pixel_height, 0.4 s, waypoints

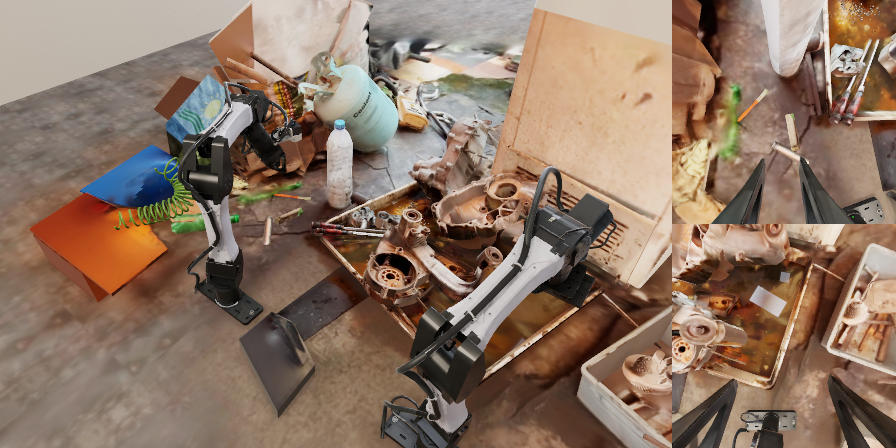R 402 662 565, 30 88 38, 79 0 -61, 92. L -165 761 1100, 38 90 21, 52 -2 -85, 33. Camera 969, 0 67 74, 100 0 0

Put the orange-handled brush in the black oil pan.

L285172125502563495499
